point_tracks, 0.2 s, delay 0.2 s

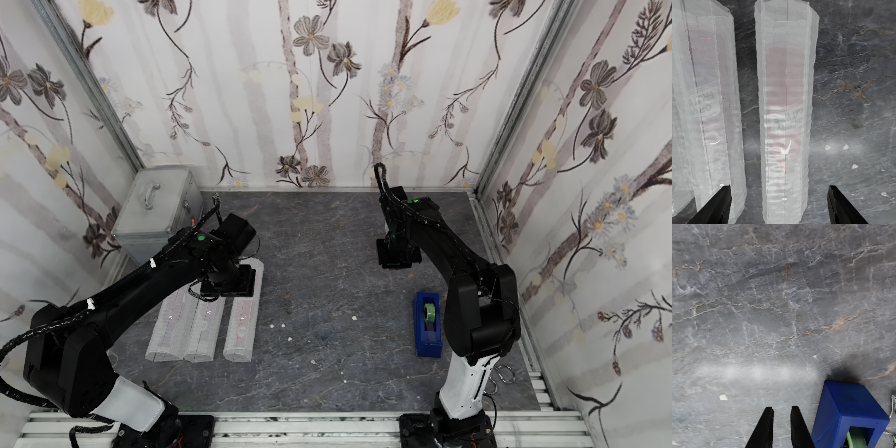R 148 109 896, -2 54 84, 100 -4 5, 14. L -242 160 832, -2 48 88, 100 0 3, 67. Camera 883, 1 -63 -77
0: (401.3, 243.1, 0.795)
1: (386.5, 266.3, 0.895)
2: (399.6, 265.7, 0.897)
10: (221.8, 272.7, 0.727)
11: (253.3, 290.5, 0.833)
12: (216.7, 290.8, 0.831)

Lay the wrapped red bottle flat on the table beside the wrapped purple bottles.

0: (401.3, 243.1, 0.795)
1: (386.5, 266.3, 0.895)
2: (399.5, 265.7, 0.897)
10: (222.6, 269.6, 0.724)
11: (255.0, 286.2, 0.832)
12: (218.5, 286.6, 0.830)
